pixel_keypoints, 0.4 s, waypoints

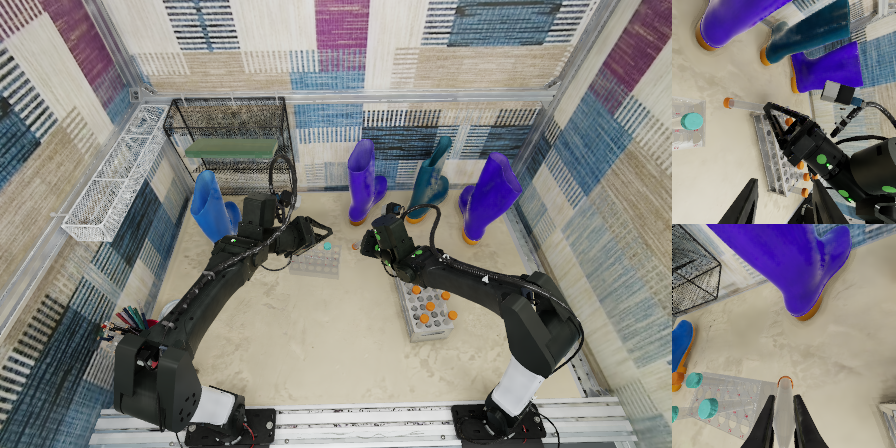R 93 38 913, -28 -23 93, 91 24 34, 14. L -32 25 791, 77 -7 64, 56 -40 -72, 37. Camera 889, -1 -62 -78

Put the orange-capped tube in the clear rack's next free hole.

R551552439525507420532514427 L442511512493491501485521493
